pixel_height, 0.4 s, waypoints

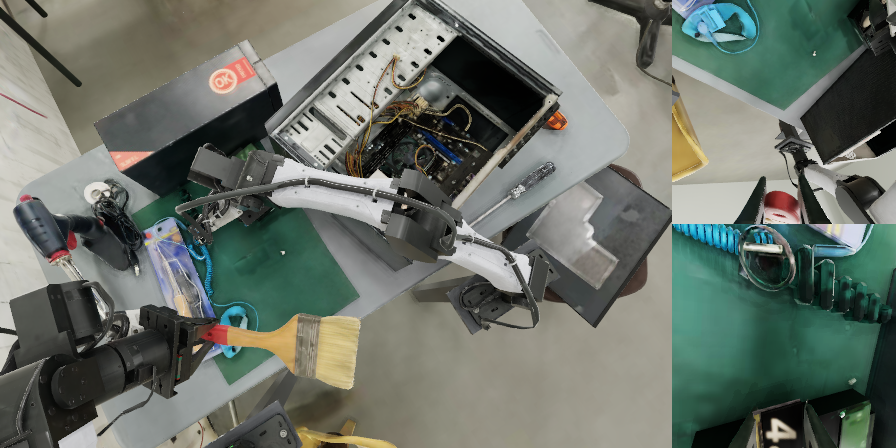R -211 765 203, -40 91 7, -62 -33 72, 31. L -179 553 -40, 45 86 23, 13 -32 94, 20. Camera 796, 0 98 20, 100 0 0

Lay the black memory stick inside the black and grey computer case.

R233200065501500502469 L210331243500500500480
